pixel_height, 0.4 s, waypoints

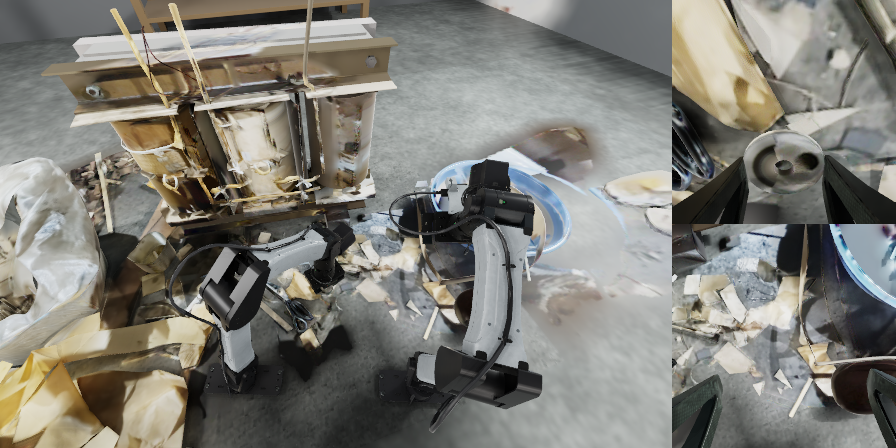R 257 520 395, 0 87 49, 100 0 -1, 98. L -40 773 380, -2 100 -2, 84 3 54, 50. Camera 829, -1 78 63, 100 1 0

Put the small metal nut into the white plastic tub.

R445232310 L267281109511510505458
